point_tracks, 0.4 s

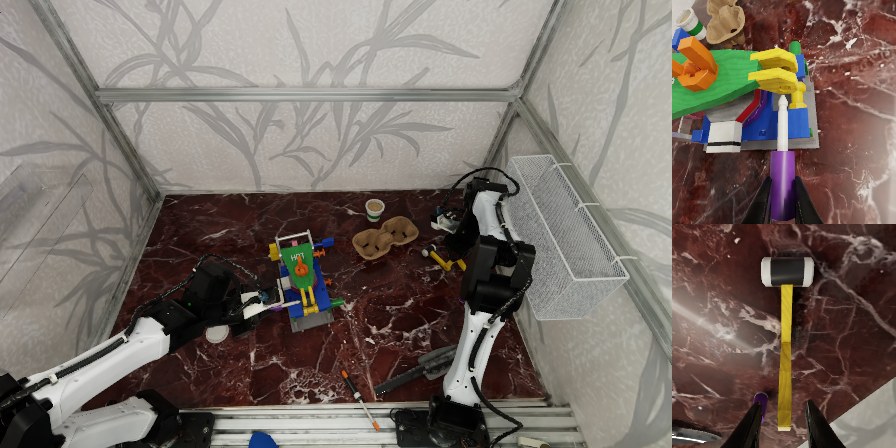R 342 88 959, -1 64 77, 81 -44 38, 34. L -161 202 813, 63 14 77, 26 89 -38, 16. Camera 892, 0 -63 -78
0: (470.5, 228.1, 0.867)
1: (450.8, 259.7, 0.949)
2: (463.7, 250.5, 0.969)
10: (224.8, 311.4, 0.721)
11: (270.2, 316.1, 0.806)
12: (267.4, 301.2, 0.820)

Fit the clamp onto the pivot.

0: (467.9, 232.8, 0.880)
1: (448.6, 263.2, 0.963)
2: (461.5, 254.1, 0.983)
10: (224.7, 311.4, 0.721)
11: (269.6, 312.7, 0.809)
12: (268.0, 304.5, 0.817)
